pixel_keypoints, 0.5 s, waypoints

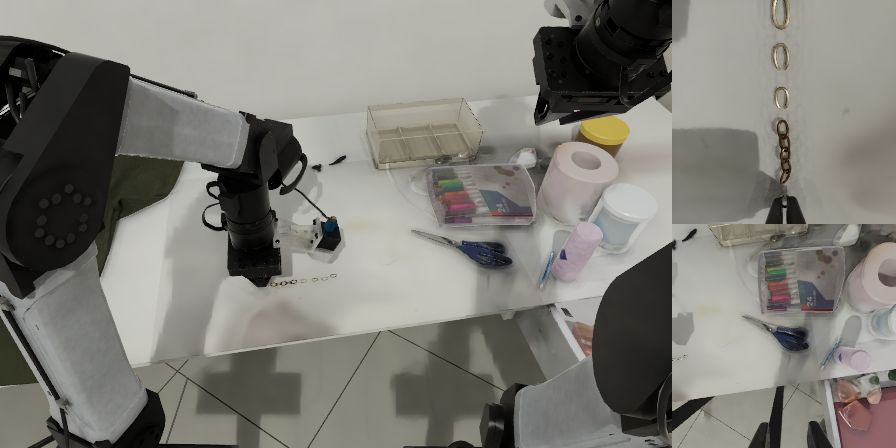R 223 -112 466, -1 30 95, 100 1 1, 23. L -110 80 666, -1 70 72, 13 71 -69, 5. Camera 560, -1 -68 -73

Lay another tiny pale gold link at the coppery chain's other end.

R790213500694336500740336500 L413497496425589501424573496
